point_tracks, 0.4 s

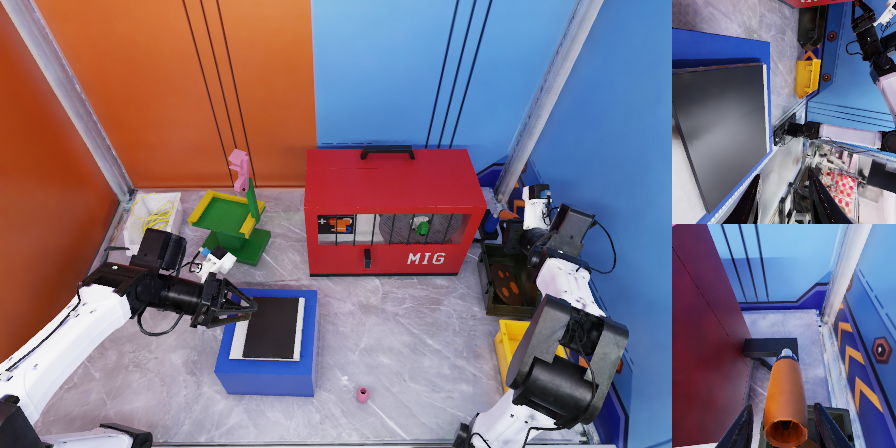R 402 0 893, -4 -36 93, 100 1 5, 44. L -164 160 726, 89 29 36, 46 -58 -68, 35. Camera 873, 0 -65 -76
0: (540.7, 245.7, 0.781)
1: (499.0, 224.0, 0.891)
2: (526.7, 224.2, 0.894)
10: (180.8, 295.6, 0.683)
11: (252.2, 303.8, 0.707)
12: (243.1, 316.5, 0.744)

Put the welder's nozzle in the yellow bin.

0: (538.2, 242.3, 0.787)
1: (498.5, 220.0, 0.897)
2: (526.6, 220.1, 0.898)
10: (180.8, 295.6, 0.683)
11: (252.3, 303.6, 0.707)
12: (243.0, 316.5, 0.745)
